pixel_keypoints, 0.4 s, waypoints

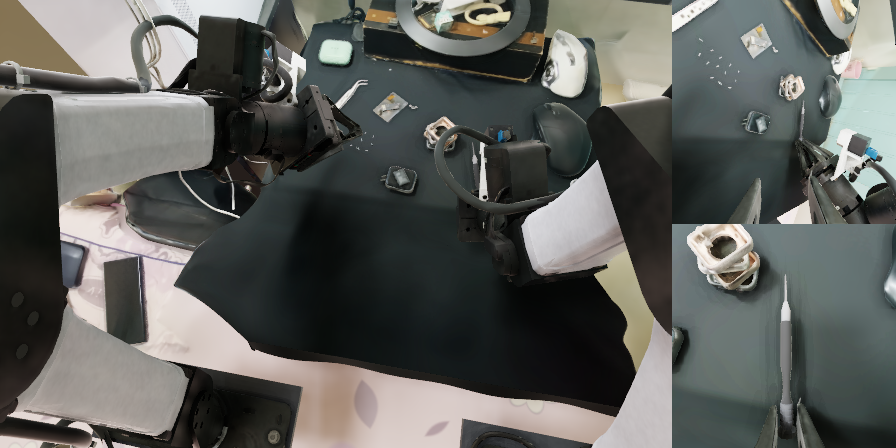R 213 -28 688, 7 -23 97, 100 -4 -8, 12. L 10 -109 599, 70 -7 71, 64 -37 -67, 32. Camera 681, -9 -34 -94

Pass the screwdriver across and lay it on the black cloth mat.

R668501515636473512654471512 L432362500523355497494387502
